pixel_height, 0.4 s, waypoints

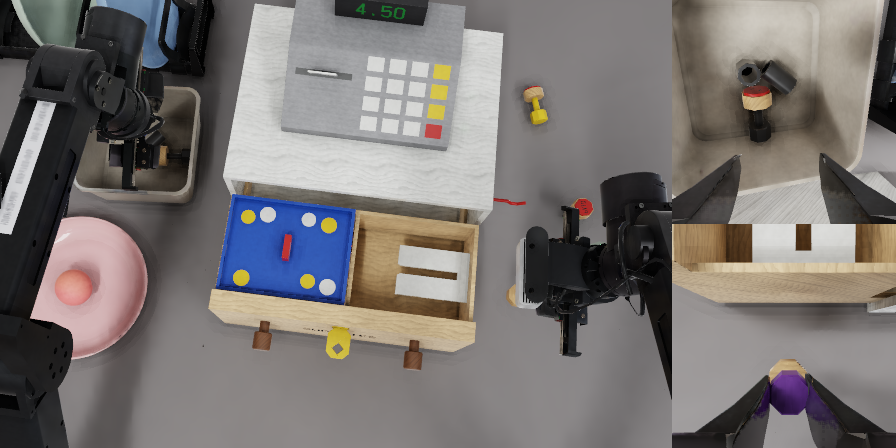R 253 788 143, -34 94 2, 12 2 99, 21. L -227 784 352, 2 97 25, 4 -25 97, 45. Camera 907, 2 96 28, 100 -2 0

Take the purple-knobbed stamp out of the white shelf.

R525290084502501500479 L152129123500499499501
